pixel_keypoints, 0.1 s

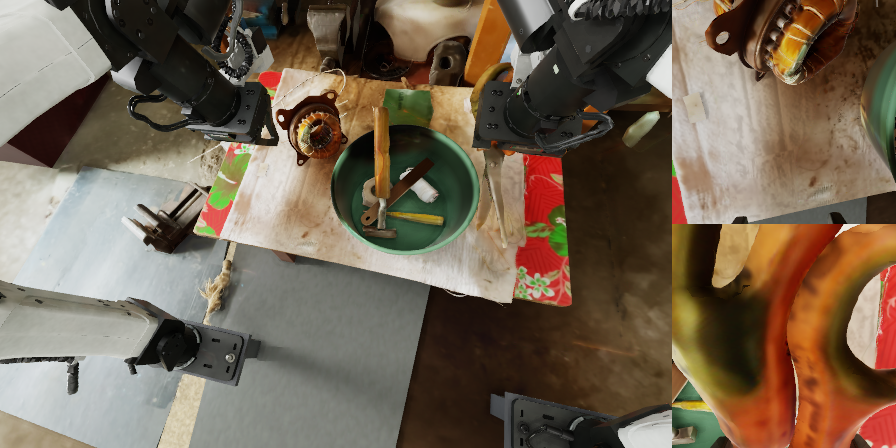R 221 -111 429, 13 9 99, 98 16 -14, 51. L -110 -128 470, 34 19 92, 91 18 -37, 37. Camera 877, -10 -37 -92

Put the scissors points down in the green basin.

R680288457634339462658344473 L367301500443373498410369502
